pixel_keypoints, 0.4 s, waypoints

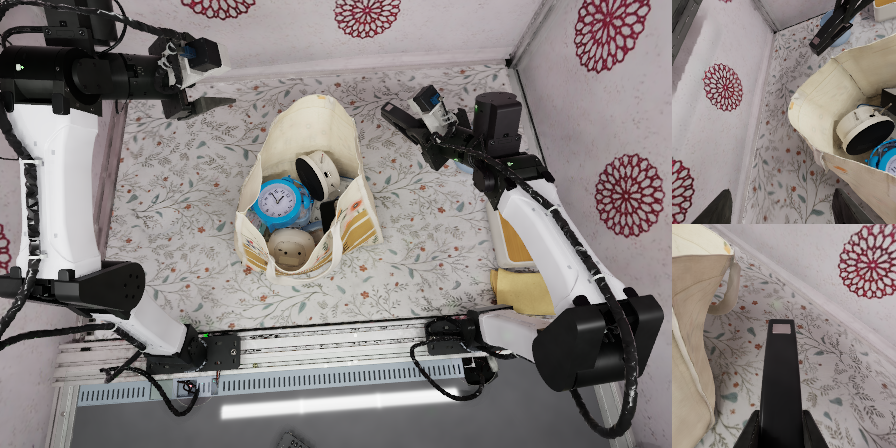R 159 -189 704, -53 -45 72, 69 -73 5, 23. L -180 -227 562, 69 -25 68, 18 97 17, 61. Camera 845, -1 -33 -94

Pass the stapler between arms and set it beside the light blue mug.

R626407567587374562594366560 L307284508392329506380247508
